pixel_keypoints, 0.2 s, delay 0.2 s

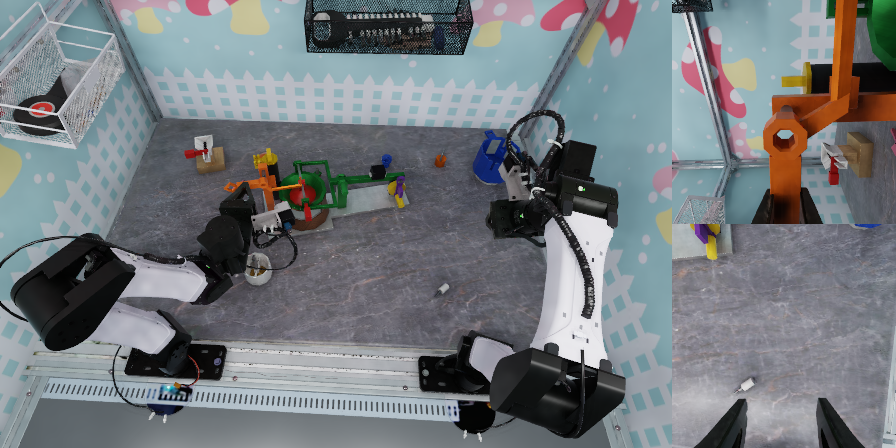R 319 -5 748, -6 8 100, 100 -7 7, 43. L -200 -74 851, 1 -82 57, -3 57 82, 15. Camera 845, 1 -56 -83

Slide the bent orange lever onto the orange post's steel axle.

R699487500647498500680494500 L402516504411452497410444511
